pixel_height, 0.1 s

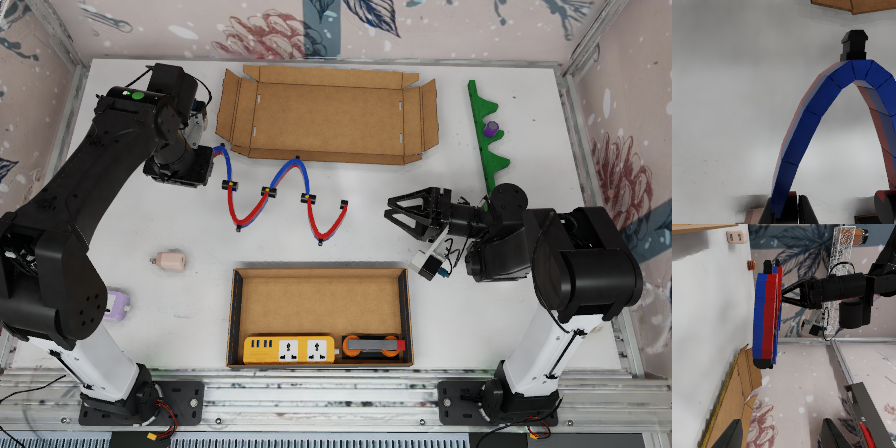R 117 723 328, -99 0 17, 0 -100 0, 47. L -239 726 386, 0 99 14, 99 3 -16, 13. Camera 847, 2 92 38, 100 -2 0

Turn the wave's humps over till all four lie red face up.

R393209124500500500501 L200175133506502496487
